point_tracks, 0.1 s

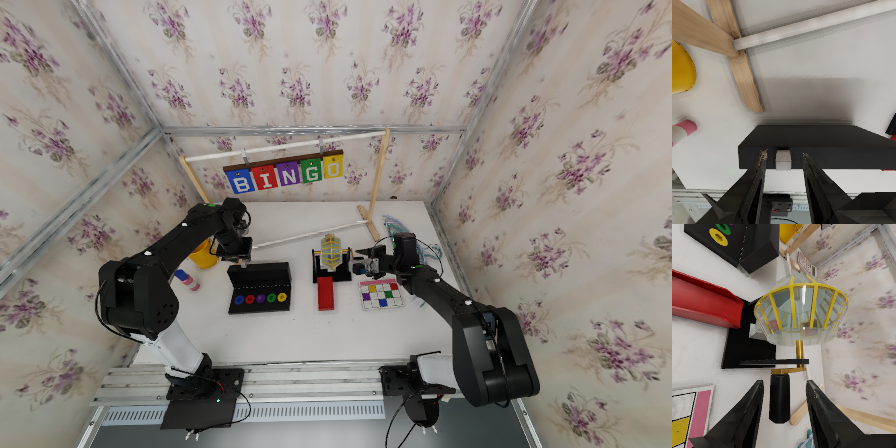R 80 118 756, -72 -5 69, -5 -99 -12, 44. L -326 124 762, -2 61 79, 100 -5 6, 39. Camera 791, 1 -64 -77
0: (389.9, 264.0, 0.673)
1: (359.4, 266.9, 0.759)
2: (358.7, 249.0, 0.752)
10: (230.4, 240.3, 0.668)
11: (251.5, 258.8, 0.764)
12: (234.3, 259.9, 0.760)

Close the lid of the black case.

0: (389.9, 263.9, 0.673)
1: (359.4, 267.0, 0.759)
2: (358.7, 248.8, 0.752)
10: (230.3, 243.2, 0.672)
11: (251.1, 262.6, 0.765)
12: (233.8, 263.6, 0.762)
